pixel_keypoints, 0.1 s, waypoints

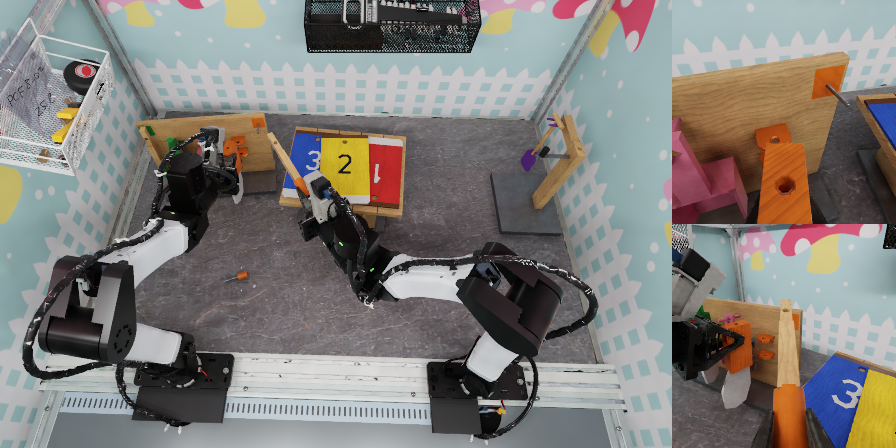R -63 -67 824, -53 -73 43, 85 -46 26, 19. L -241 -149 921, 19 -65 74, 98 17 -10, 20. Camera 922, 0 -48 -87

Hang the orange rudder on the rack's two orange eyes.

R501515500464452502473446497 L371439496395388493386387490
